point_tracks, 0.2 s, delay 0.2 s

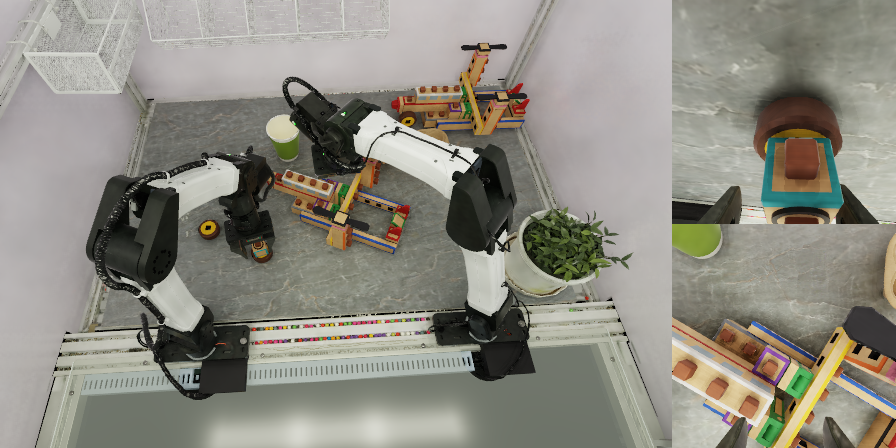R 1 -131 843, -3 7 100, 99 -15 4, 45. L -186 63 873, 9 69 72, 95 -27 14, 53. Camera 844, -2 -47 -88
0: (338.0, 152.8, 0.724)
1: (322.4, 168.7, 0.842)
2: (350.3, 164.6, 0.844)
10: (244.1, 214.8, 0.786)
11: (272.7, 246.2, 0.878)
12: (242.3, 254.8, 0.868)

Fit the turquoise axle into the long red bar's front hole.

0: (338.2, 152.9, 0.724)
1: (322.3, 168.7, 0.842)
2: (350.5, 164.7, 0.844)
10: (245.0, 213.2, 0.787)
11: (274.3, 243.2, 0.881)
12: (243.7, 252.2, 0.872)
